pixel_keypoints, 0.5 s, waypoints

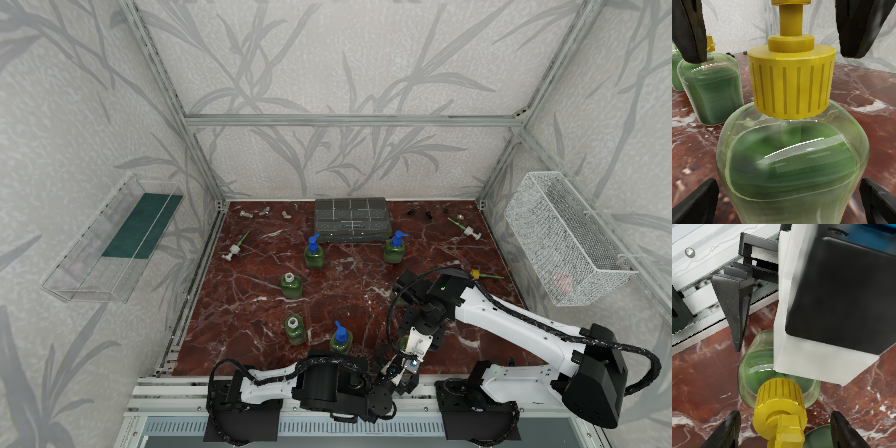R 205 308 732, -10 71 70, -89 -38 26, 54. L 197 373 792, 65 -53 54, 76 50 -43, 87. Camera 886, -1 -64 -77

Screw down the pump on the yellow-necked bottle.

R588641513591687503562665511 L545746501586715500552673504
